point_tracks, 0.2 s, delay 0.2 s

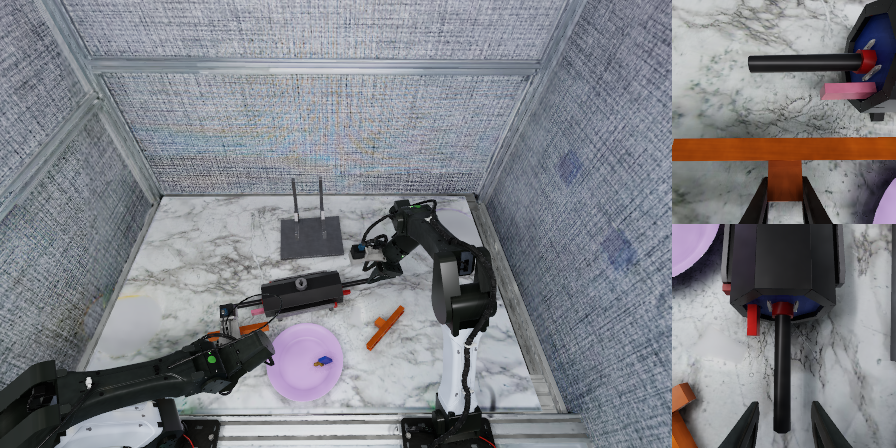R 90 139 943, -57 62 55, -22 -75 62, 39. L -242 292 841, -14 -1 99, 98 -15 13, 22. Camera 887, 1 -65 -76
0: (397.1, 249.0, 0.878)
1: (371.5, 283.1, 0.925)
2: (365.6, 265.1, 0.962)
10: (230.0, 362.0, 0.722)
11: (246.9, 340.4, 0.844)
12: (229.8, 343.8, 0.838)

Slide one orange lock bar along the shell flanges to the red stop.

0: (397.5, 249.8, 0.878)
1: (371.9, 284.1, 0.924)
2: (366.0, 266.3, 0.962)
10: (228.6, 360.8, 0.717)
11: (240.5, 338.4, 0.837)
12: (232.2, 340.1, 0.834)
